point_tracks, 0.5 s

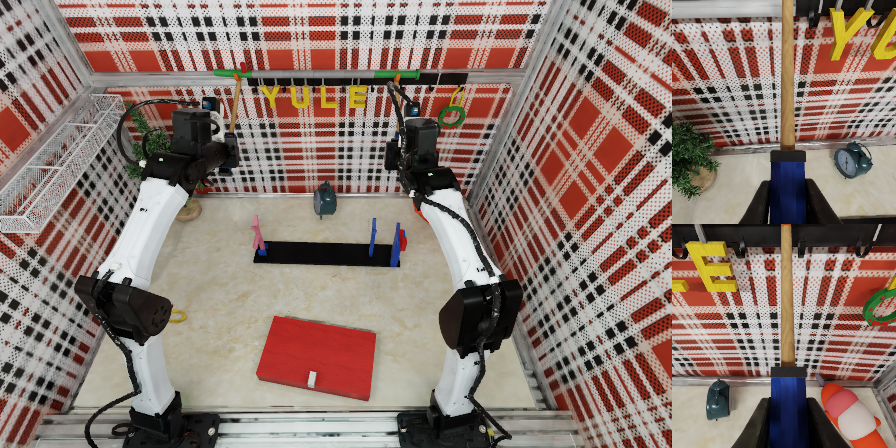R 163 -197 821, -2 -51 86, 100 -1 2, 24. L -267 -194 814, 6 -41 91, 100 5 -4, 24. Camera 882, 0 -65 -76
0: (411.9, 162.0, 0.718)
1: (392.6, 145.2, 0.820)
2: (410.1, 145.1, 0.821)
10: (208.3, 156.1, 0.704)
11: (236.9, 145.9, 0.813)
12: (219.4, 145.1, 0.814)

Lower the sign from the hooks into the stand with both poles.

0: (411.0, 161.2, 0.713)
1: (396.5, 143.3, 0.815)
2: (404.5, 143.3, 0.815)
10: (207.7, 155.1, 0.701)
11: (231.7, 144.3, 0.810)
12: (223.7, 144.0, 0.811)
